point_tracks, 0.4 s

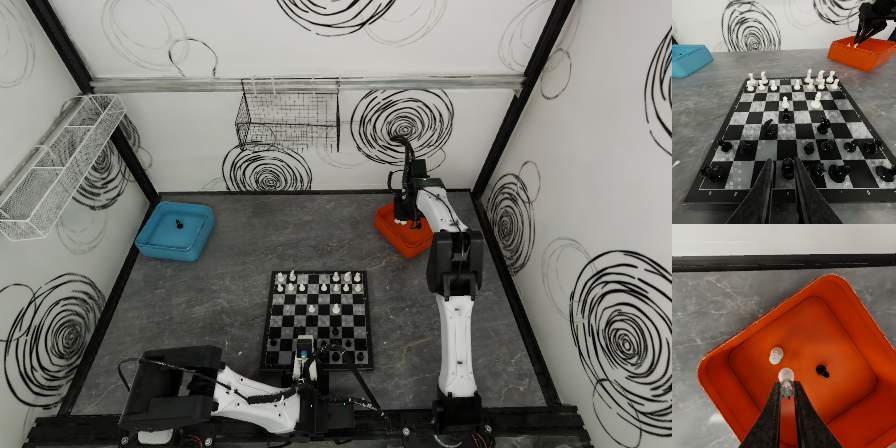R 220 -29 1097, -1 24 97, 100 -1 1, 13. L -67 308 821, -2 -46 89, 100 1 3, 22. Camera 896, 0 -64 -77
0: (414.2, 203.8, 0.980)
1: (400.5, 214.9, 1.097)
2: (410.8, 214.9, 1.097)
10: (304.7, 400.2, 0.715)
11: (316.5, 354.1, 0.822)
12: (298.8, 354.1, 0.821)

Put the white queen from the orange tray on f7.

0: (413.2, 194.5, 0.906)
1: (398.4, 208.8, 1.021)
2: (408.1, 208.3, 1.022)
10: (285.7, 370.1, 0.691)
11: (300.3, 328.3, 0.800)
12: (282.7, 328.8, 0.800)
